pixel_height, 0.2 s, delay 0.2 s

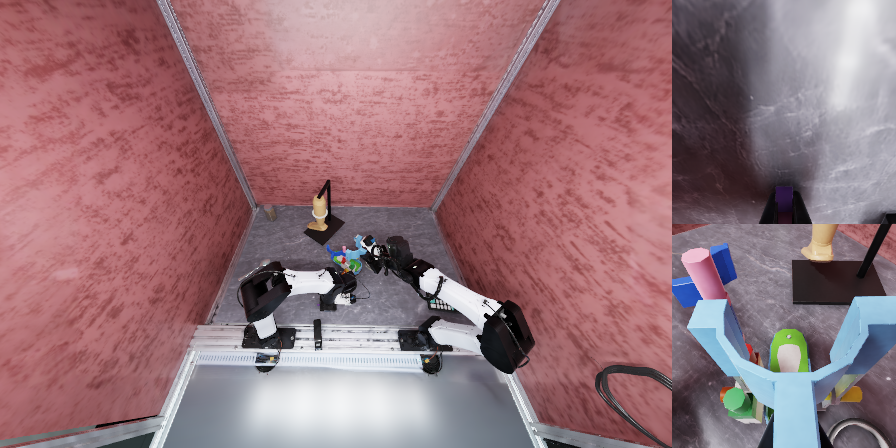R 126 695 410, -66 55 51, 60 -4 80, 14. L -32 857 261, -13 99 0, 2 0 -100, 8. Camera 873, 1 77 64, 100 -1 0

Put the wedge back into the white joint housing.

R364256178500500500486 L323298039498506502492
